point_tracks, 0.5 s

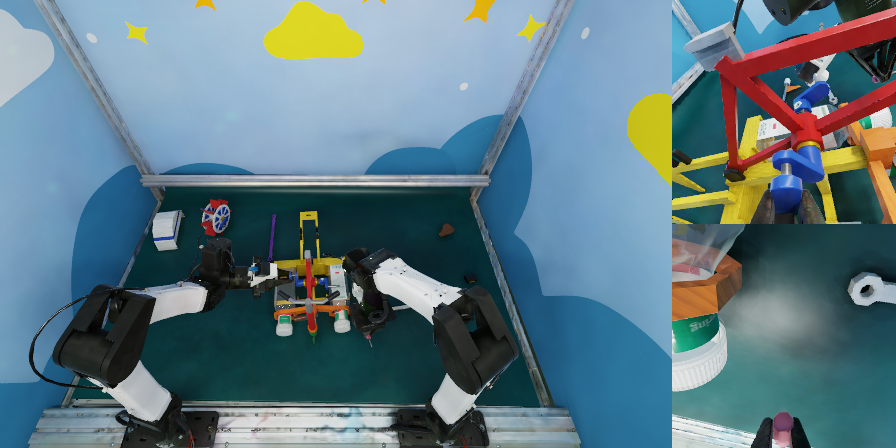R 82 275 823, -5 78 62, 96 -13 24, 10. L -127 139 843, 95 3 31, 8 94 -33, 15. Camera 871, 0 -63 -78
0: (374.0, 302.0, 0.749)
1: (362.6, 333.1, 0.819)
2: (373.6, 330.6, 0.827)
10: (239.7, 278.1, 0.806)
11: (287.7, 283.9, 0.837)
12: (287.4, 270.3, 0.849)

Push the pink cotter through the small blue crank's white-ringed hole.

0: (406.3, 285.0, 0.665)
1: (377.5, 304.3, 0.756)
2: (384.6, 302.5, 0.765)
10: (239.7, 278.1, 0.806)
11: (287.7, 280.9, 0.840)
12: (287.5, 273.3, 0.846)
